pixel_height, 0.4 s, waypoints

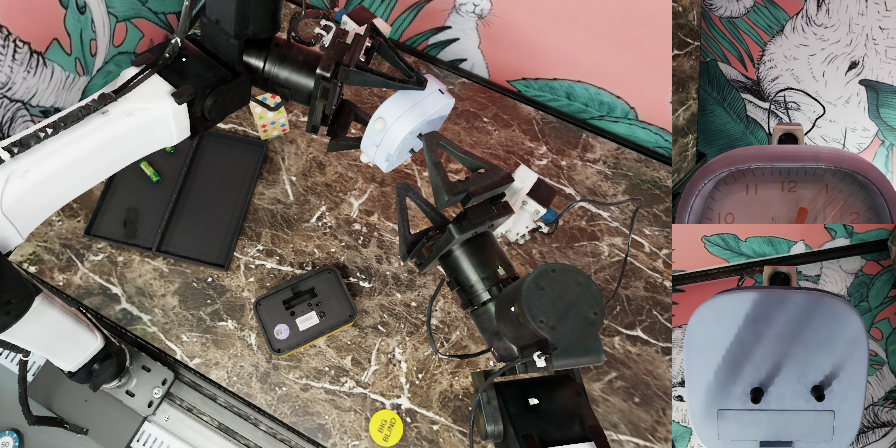R 85 417 202, -43 2 90, -14 99 -8, 95. L 67 418 271, 94 13 -32, 17 -98 8, 92. Camera 753, 0 94 33, 100 0 0

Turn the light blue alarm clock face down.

R409166341500501499501 L399112332500499501459
